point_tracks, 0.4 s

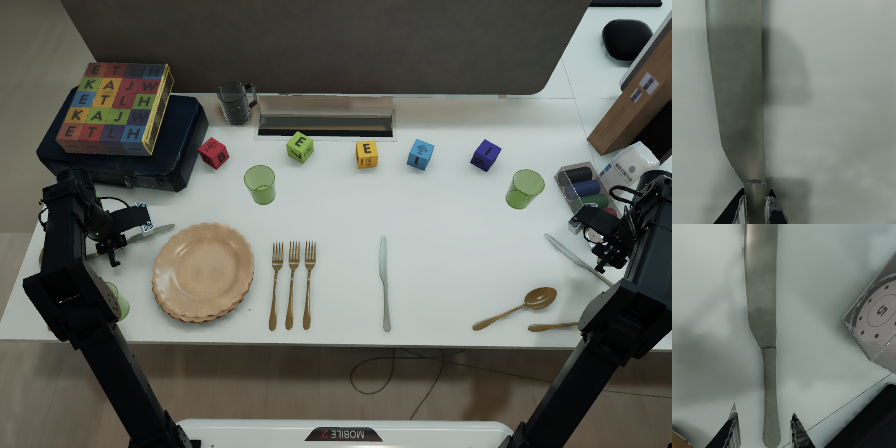R 575 72 963, 9 49 87, 73 -63 28, 23. L -503 46 1048, -3 39 92, 40 85 -35, 10. Camera 958, -1 -47 -88
0: (633.1, 231.1, 0.859)
1: (600.2, 264.5, 0.957)
2: (611.5, 251.3, 0.969)
10: (95.4, 223.4, 0.938)
11: (120.8, 249.4, 1.043)
12: (117.8, 238.3, 1.053)

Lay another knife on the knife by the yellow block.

0: (633.2, 231.0, 0.859)
1: (600.1, 264.5, 0.957)
2: (611.7, 251.0, 0.969)
10: (116.1, 215.4, 0.874)
11: (140.7, 242.4, 0.980)
12: (136.9, 235.2, 0.987)
